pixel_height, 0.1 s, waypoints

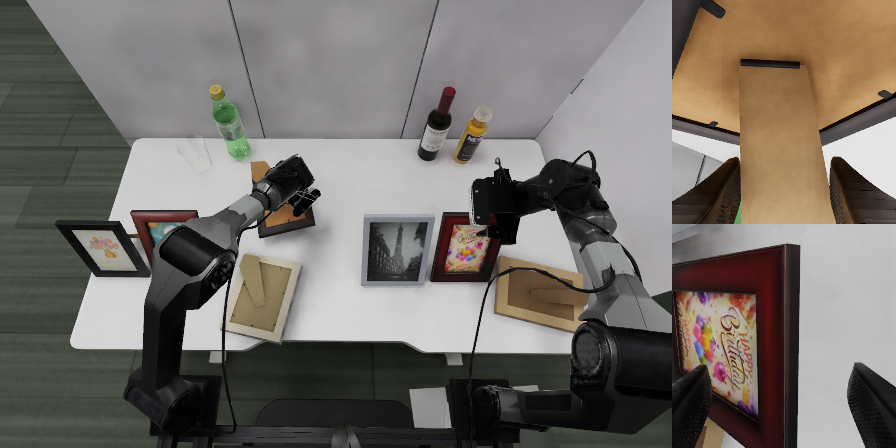R 297 661 345, -20 95 23, 1 -24 97, 73. L -165 754 485, -39 80 45, -67 8 -74, 46. Camera 848, -1 90 44, 100 1 0

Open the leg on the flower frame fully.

R482215188500501500501 L275178106500501483455
